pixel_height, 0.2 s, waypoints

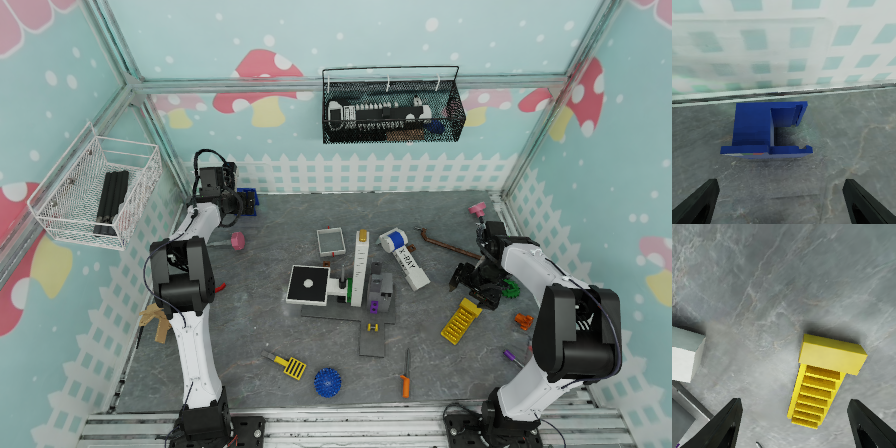R 350 822 428, -11 99 7, 83 12 -55, 77. L -304 778 736, 6 67 74, 100 0 -9, 94. Camera 892, 0 77 63, 100 0 0

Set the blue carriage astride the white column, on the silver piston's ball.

R475297070480509505499 L236203104495496501501
